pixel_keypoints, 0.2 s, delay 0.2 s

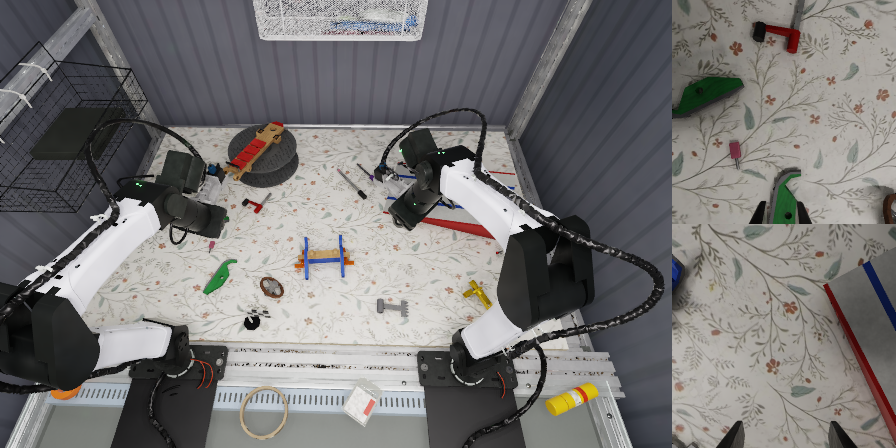R 158 -16 845, -13 34 93, 70 -63 33, 48. L -269 2 831, 13 17 98, 96 23 -17, 17. Camera 818, -1 -56 -83

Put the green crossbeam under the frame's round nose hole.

R615468489583505501612486487 L355486500391505499374498501
